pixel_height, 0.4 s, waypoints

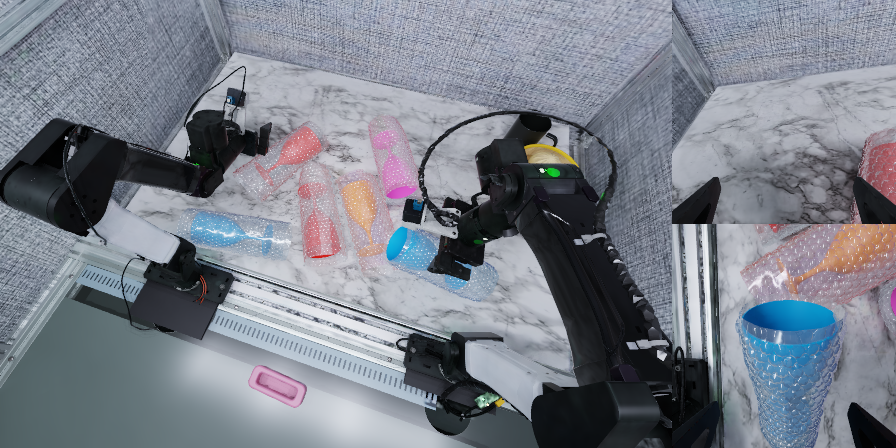R 193 552 219, -29 95 7, 29 2 96, 93. L -215 587 570, 23 30 93, 95 14 -28, 93. Camera 710, 0 90 44, 100 0 0

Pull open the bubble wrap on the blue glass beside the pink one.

R426251115501502500500 L250121123
